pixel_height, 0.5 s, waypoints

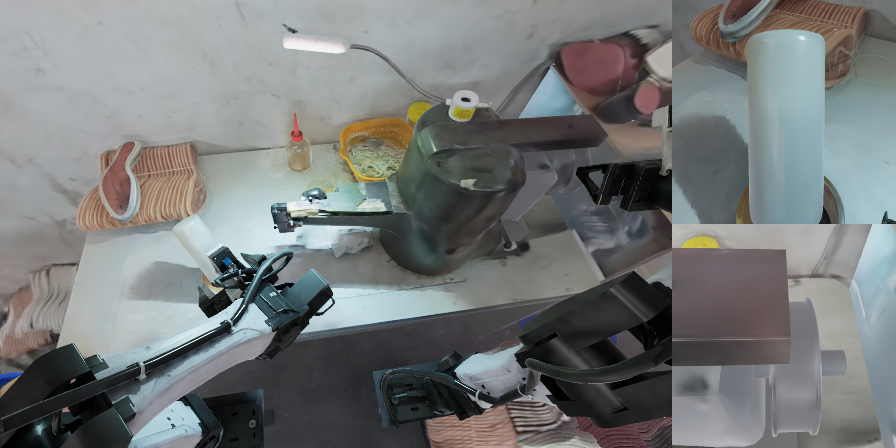R 455 395 334, -9 56 83, 99 -1 11, 92. L -195 578 220, -68 34 65, 70 6 71, 91. Camera 699, 2 87 50, 100 -3 0

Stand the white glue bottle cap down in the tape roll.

R612170305 L226272128504500495501
